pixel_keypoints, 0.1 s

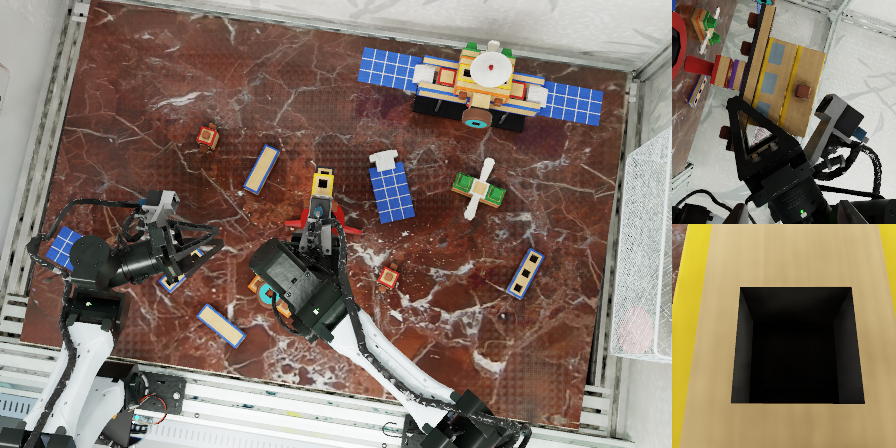R -30 15 1193, 6 -54 84, 99 11 1, 31. L -195 23 1139, 95 -29 10, -6 -48 -87, 39. Camera 1361, 0 -17 -98

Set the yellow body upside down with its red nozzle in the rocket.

R475576504478508502489510502 L305554499374509500382532497
